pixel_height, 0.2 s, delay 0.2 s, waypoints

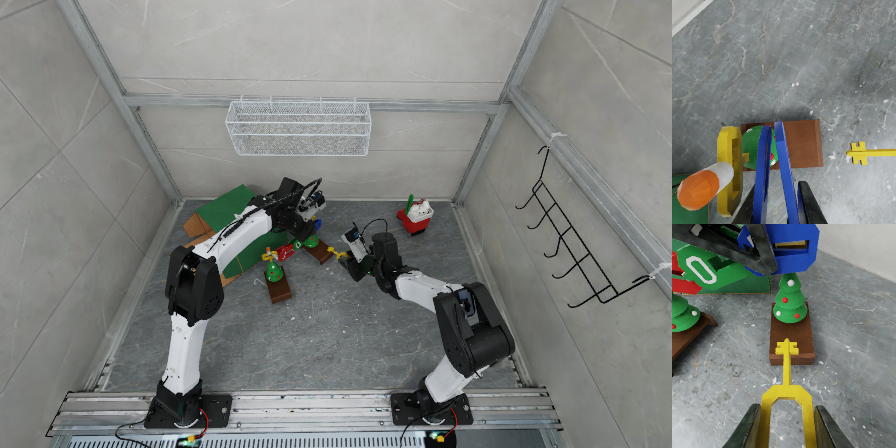R 46 766 515, -63 52 58, 70 5 72, 35. L -67 734 594, 41 83 38, 69 -1 -72, 25. Camera 876, 2 76 65, 100 -2 0

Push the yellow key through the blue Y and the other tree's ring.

R340246142511498506465 L310231140500500500487
